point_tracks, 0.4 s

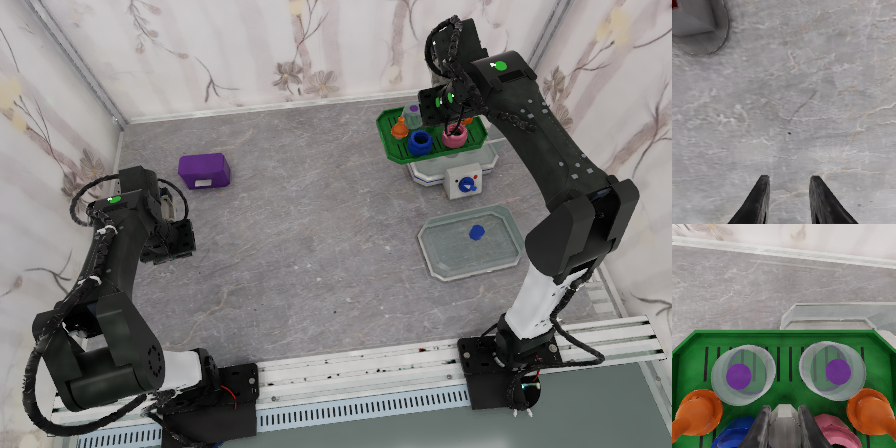R 199 -226 807, -6 -8 99, 98 -21 5, 20. L -328 59 843, -2 32 95, 97 -24 10, 28. Camera 872, -2 -46 -89
0: (455.9, 99.0, 0.687)
1: (424.8, 114.5, 0.806)
2: (443.8, 110.7, 0.807)
10: (158.3, 235.3, 0.729)
11: (192.6, 249.0, 0.845)
12: (170.0, 254.6, 0.840)

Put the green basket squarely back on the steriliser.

0: (492.7, 73.2, 0.721)
1: (457.8, 92.8, 0.839)
2: (470.3, 90.3, 0.842)
10: (158.3, 235.2, 0.729)
11: (192.6, 248.9, 0.845)
12: (170.0, 254.5, 0.840)
